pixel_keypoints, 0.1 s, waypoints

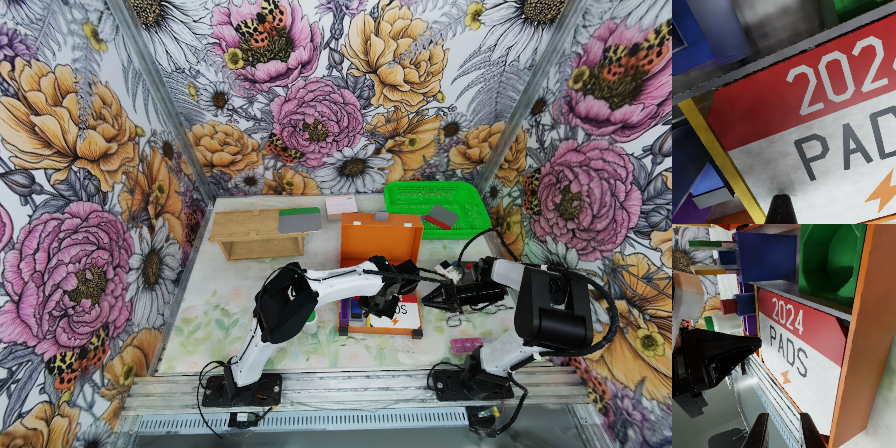R 268 228 835, -87 28 40, 49 58 65, 19. L 120 260 850, 3 58 82, 91 33 -26, 0. Camera 881, 0 -65 -76

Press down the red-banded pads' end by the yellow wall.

R633604501588610497592620504 L544610520544635516536628519
